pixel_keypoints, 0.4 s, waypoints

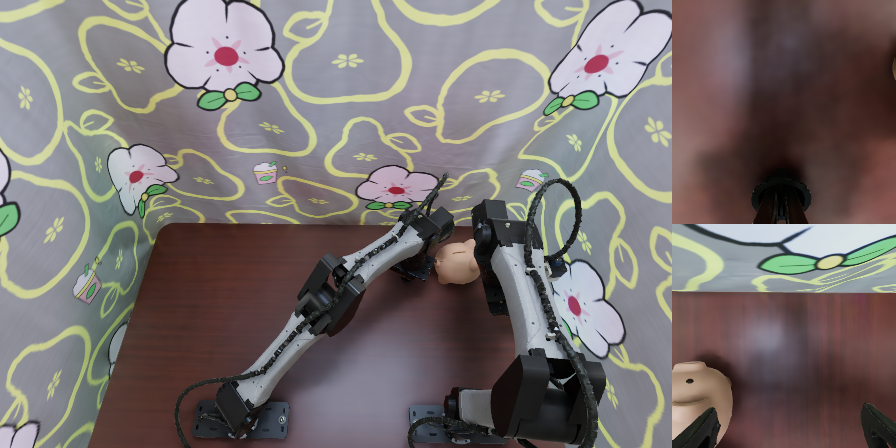R 354 141 787, 46 49 74, 1 83 -55, 92. L 186 133 977, 6 51 86, 87 39 -29, 8. Camera 908, -1 -55 -84

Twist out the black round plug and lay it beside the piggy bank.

R659566500660562502674640497 L576531435583571437560556448
